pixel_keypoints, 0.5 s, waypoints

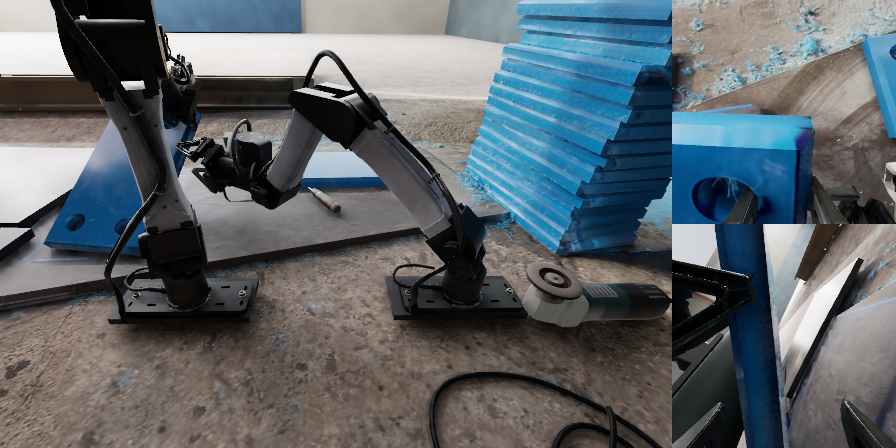R -342 -151 789, -92 -31 26, 6 53 84, 80. L -359 -236 805, -2 33 94, 99 10 -1, 35. Camera 427, 2 -84 -54

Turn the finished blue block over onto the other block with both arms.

R385420498330376492353422502 L327310508354362506346361506
